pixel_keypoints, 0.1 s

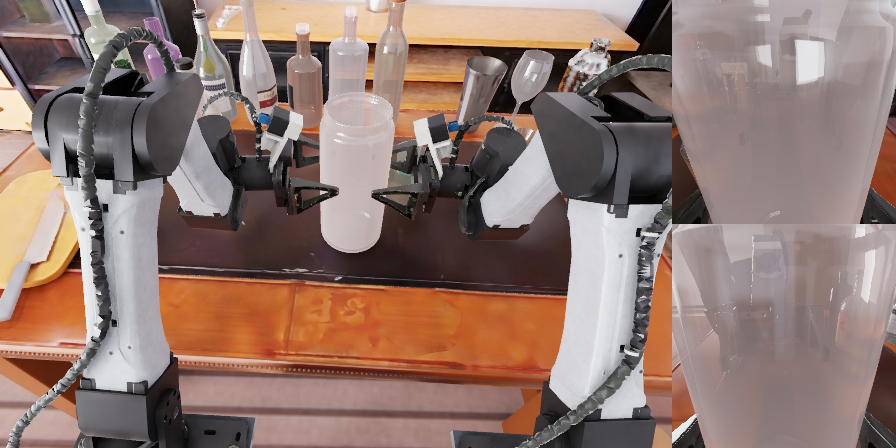R 71 -81 606, -100 -9 2, 8 -73 68, 93. L -10 -86 602, 100 -3 3, 4 75 -66, 92. Camera 531, 2 -68 -74

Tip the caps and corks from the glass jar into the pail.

R624438492550462494552394499 L414424493489456493486387498
